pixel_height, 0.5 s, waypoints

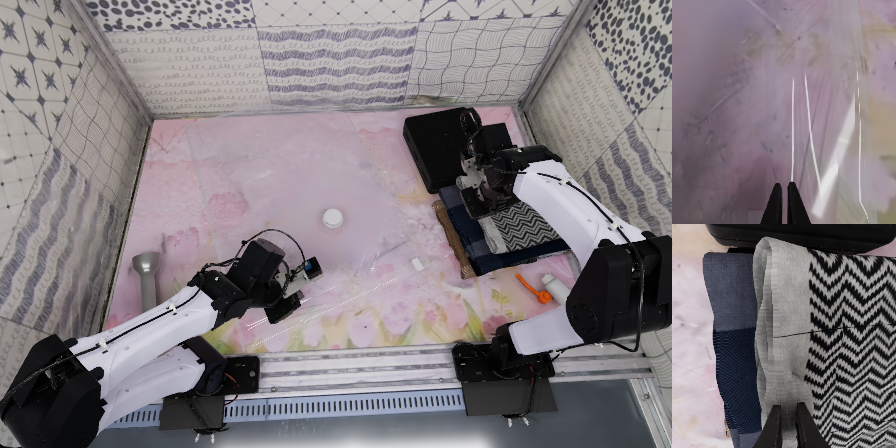R 322 719 433, 18 95 26, 93 -25 25, 9. L -89 795 255, 48 85 23, 44 0 -90, 3. Camera 842, -1 88 48, 100 1 0

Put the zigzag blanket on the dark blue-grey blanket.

R484209123498500499491 L298296047500500500497
